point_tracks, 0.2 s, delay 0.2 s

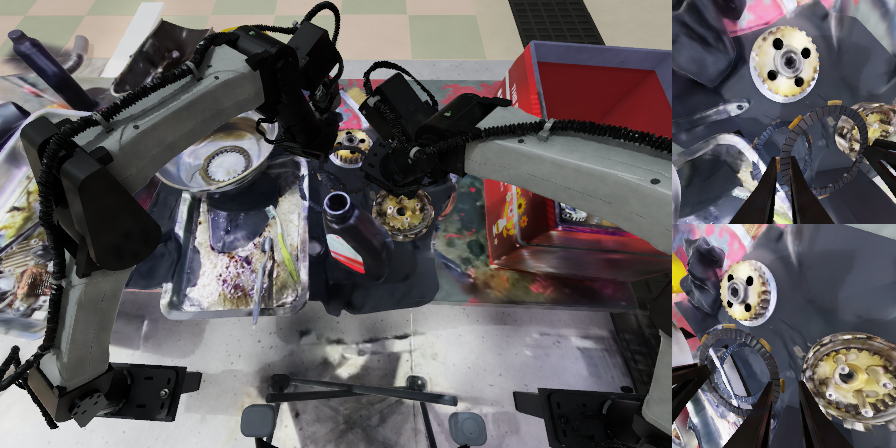R 81 -87 571, -19 5 98, 86 49 14, 25. L -28 -133 588, 28 29 92, 89 28 -36, 13. Camera 572, -3 -42 -91
0: (404.4, 162.6, 0.454)
1: (368.3, 172.4, 0.568)
2: (388.1, 184.6, 0.574)
10: (297.6, 119.6, 0.478)
11: (329.1, 158.2, 0.582)
12: (314.3, 154.9, 0.594)

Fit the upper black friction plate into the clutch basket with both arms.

0: (403.5, 161.3, 0.447)
1: (366.0, 169.8, 0.561)
2: (385.7, 182.6, 0.568)
10: (297.7, 118.5, 0.475)
11: (328.7, 157.0, 0.580)
12: (316.7, 154.4, 0.590)
